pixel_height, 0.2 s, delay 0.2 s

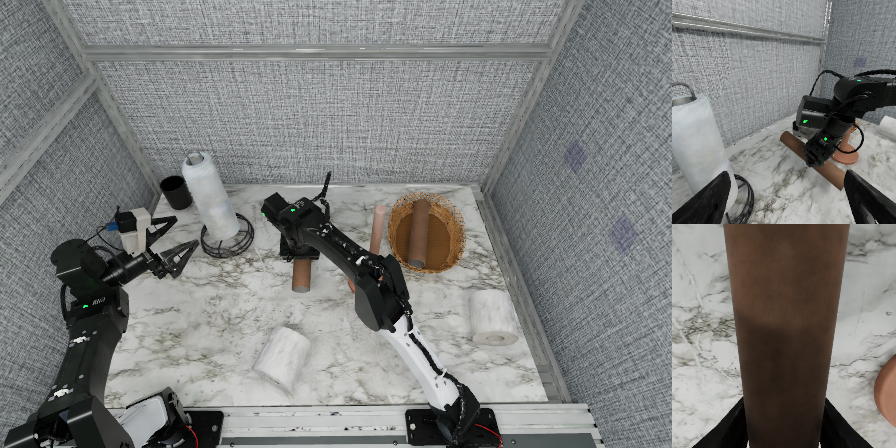R -93 799 529, 0 96 27, 100 0 0, 49. L -325 574 436, 71 1 70, 70 -2 -71, 90. Camera 882, 0 78 62, 100 0 0

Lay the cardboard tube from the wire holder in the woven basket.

R318219166522500512497 L182232308500500500501
